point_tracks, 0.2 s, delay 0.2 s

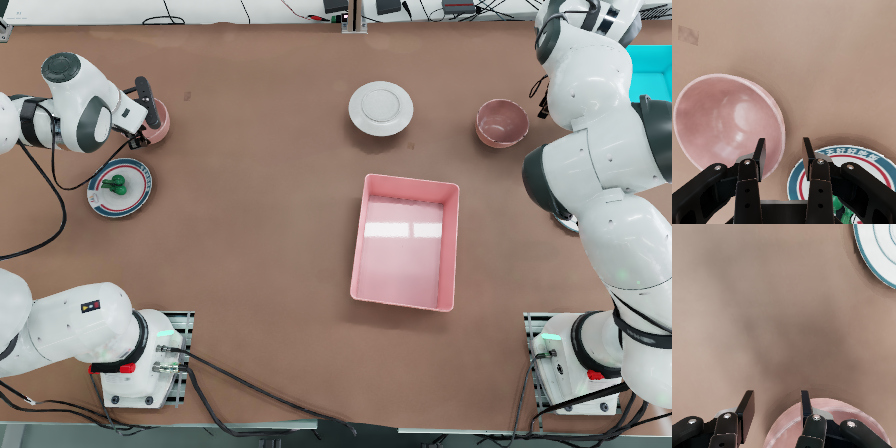R 560 -310 1087, -4 49 87, -36 81 -47, 40. L -521 -240 1089, -4 14 99, 32 94 -12, 39. Camera 1046, -2 -32 -95
0: (567.9, 72.8, 0.983)
1: (544.9, 101.5, 1.101)
2: (542.3, 116.7, 1.073)
10: (121.5, 117.3, 0.970)
11: (146.1, 145.3, 1.085)
12: (140.3, 125.3, 1.093)

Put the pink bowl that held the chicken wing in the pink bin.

0: (545.8, 62.0, 0.991)
1: (525.5, 91.5, 1.110)
2: (522.4, 106.2, 1.083)
10: (121.5, 117.3, 0.970)
11: (146.0, 145.4, 1.085)
12: (140.3, 125.3, 1.093)
